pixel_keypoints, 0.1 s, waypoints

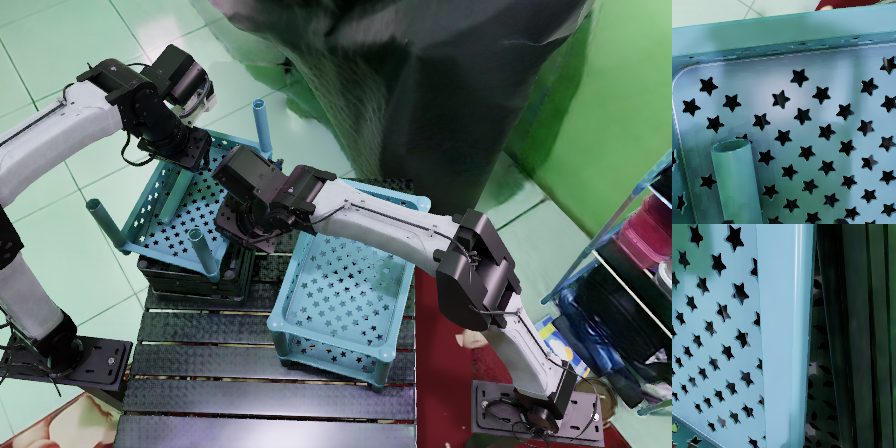R -177 17 953, -56 24 80, 78 49 39, 12. L -245 -109 986, 13 27 95, 91 34 -22, 42. Camera 984, 0 -48 -88

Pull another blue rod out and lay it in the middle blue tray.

R428487500391511503400520498 L331357471388392471356369478
